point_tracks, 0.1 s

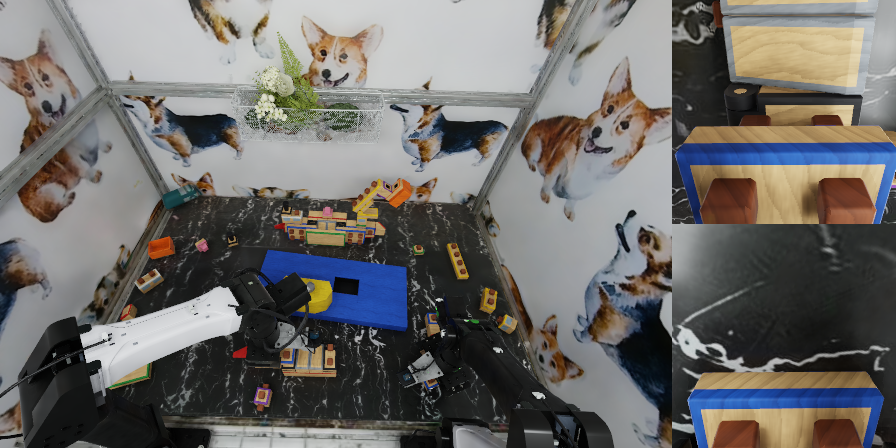R 244 360 738, -2 65 76, -36 -71 60, 83. L -143 282 681, -1 64 77, -2 77 -64, 63. Camera 803, 2 -65 -76
0: (450.3, 354.5, 0.646)
1: (447.3, 391.9, 0.707)
2: (423.9, 349.7, 0.769)
10: (263.8, 328.1, 0.589)
11: (269.9, 367.6, 0.654)
12: (275.8, 329.6, 0.708)

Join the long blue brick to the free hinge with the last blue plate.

0: (450.0, 354.4, 0.647)
1: (447.1, 391.9, 0.707)
2: (423.6, 349.5, 0.769)
10: (265.1, 330.0, 0.598)
11: (271.1, 360.1, 0.674)
12: (274.0, 340.9, 0.702)
